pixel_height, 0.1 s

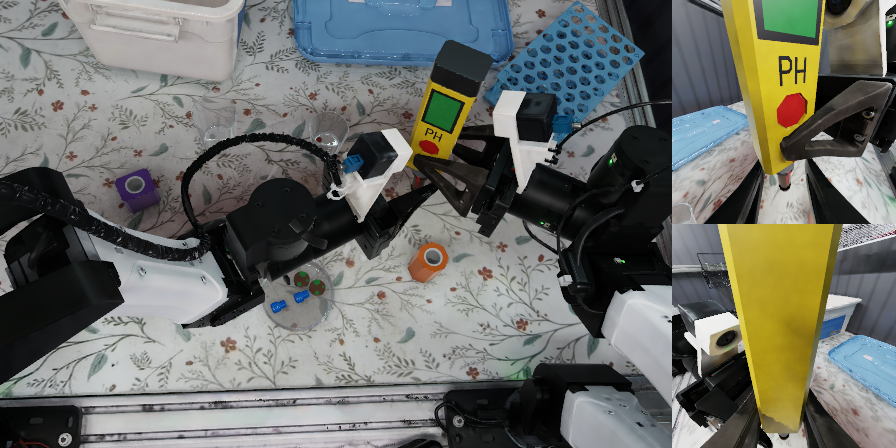R 156 498 269, -88 11 45, 46 9 88, 35. L 148 538 259, 86 1 51, 51 -9 -86, 39. Camera 694, 11 93 35, 99 -11 0

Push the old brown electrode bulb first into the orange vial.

R433150196500500500465 L417178141498499505499
